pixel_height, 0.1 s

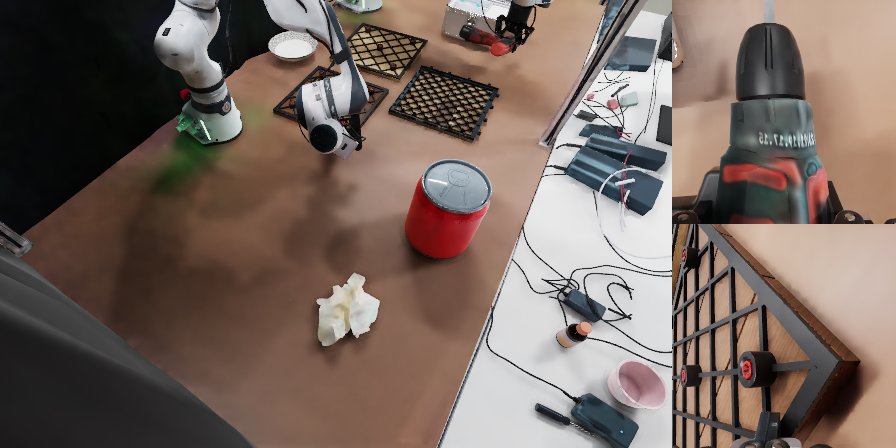R -9 827 950, 7 61 79, 12 78 -61, 0. L 661 769 1356, 7 99 8, 69 1 -72, 60. Camera 859, 0 83 56, 100 0 0

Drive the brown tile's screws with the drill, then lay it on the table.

R334130030500500500500 L515051066509499489460
